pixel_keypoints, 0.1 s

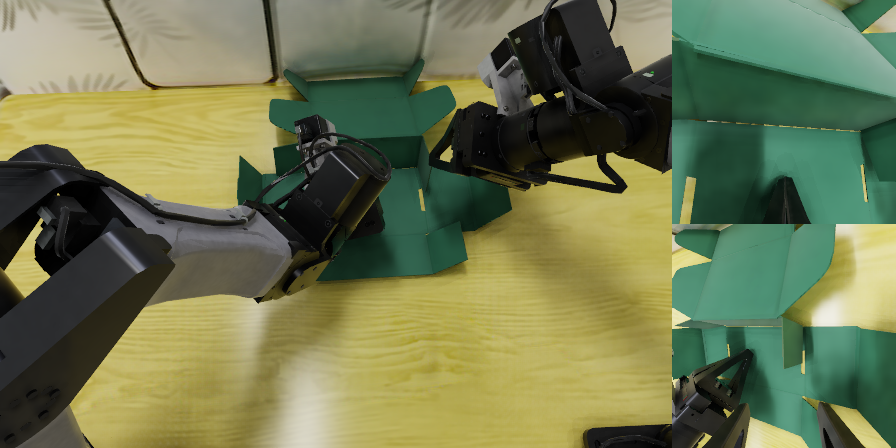R 139 -72 619, -45 9 89, 89 17 43, 51. L 23 -35 698, 28 -29 92, 91 -23 -35, 0. Camera 635, 1 -42 -91

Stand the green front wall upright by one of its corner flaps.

R728434456619396458663421462 L489503504523464505509470505
